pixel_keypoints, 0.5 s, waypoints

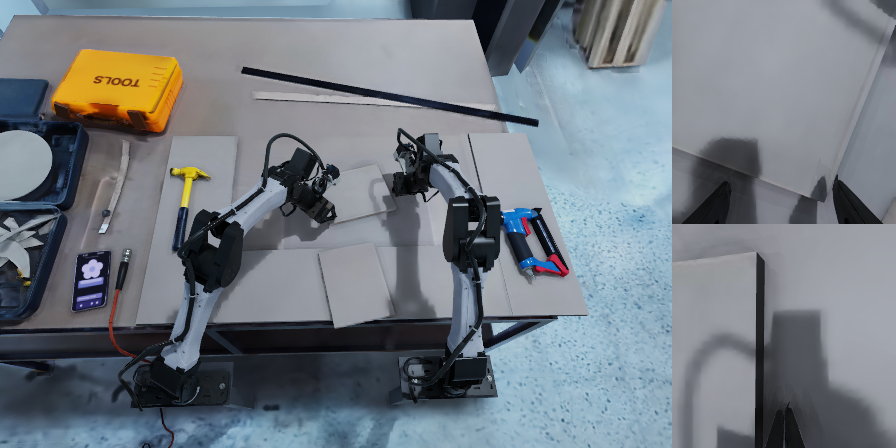R 179 -104 1156, -38 14 91, 91 -13 40, 0. L -33 -40 1102, 48 27 83, 65 53 -55, 68. Camera 985, 1 -47 -89

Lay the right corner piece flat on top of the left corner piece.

R577437504551452503557451503 L469464508501495511483474506
